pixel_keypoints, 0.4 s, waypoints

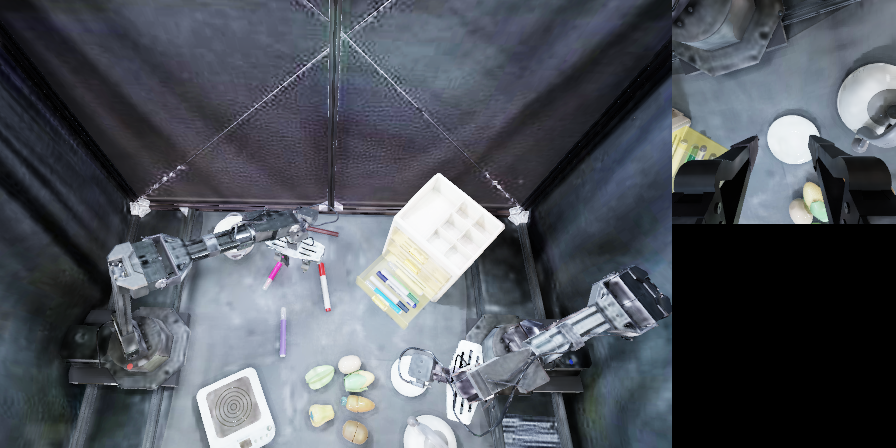R 266 342 888, 8 34 94, -28 91 -30, 42. L -109 115 1112, -1 52 85, -94 -29 17, 42. Camera 1134, 3 -44 -90

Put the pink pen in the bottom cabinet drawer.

R633735500623709501618756499 L447526513439552510458567509
